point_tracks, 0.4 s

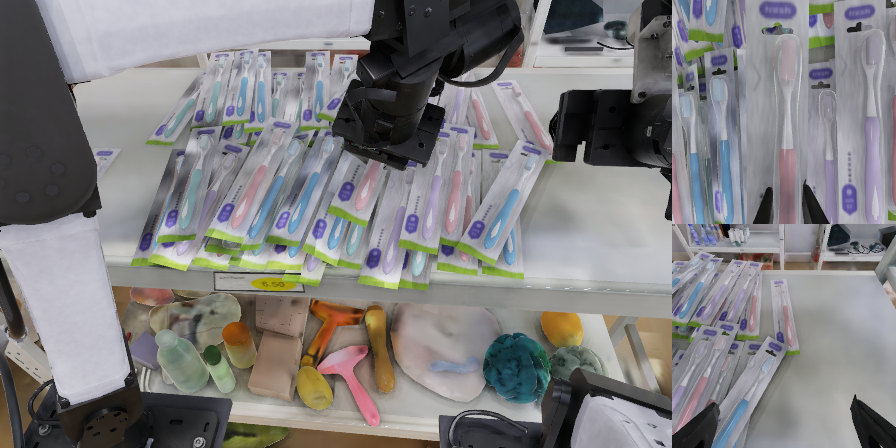R 277 -101 464, 10 -25 96, 100 3 -9, 92. L 49 -78 529, -2 28 96, 94 33 -8, 18. Camera 417, -5 -69 -72
0: (679.3, 132.6, 0.349)
1: (548.7, 125.6, 0.470)
2: (662.6, 126.9, 0.459)
10: (392.3, 102.5, 0.414)
11: (393.6, 162.9, 0.528)
12: (362.7, 152.6, 0.531)

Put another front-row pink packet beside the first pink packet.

0: (679.4, 132.4, 0.349)
1: (548.8, 125.3, 0.469)
2: (662.7, 126.6, 0.459)
10: (312.4, 103.5, 0.423)
11: (330.2, 163.8, 0.536)
12: (304.0, 156.1, 0.539)
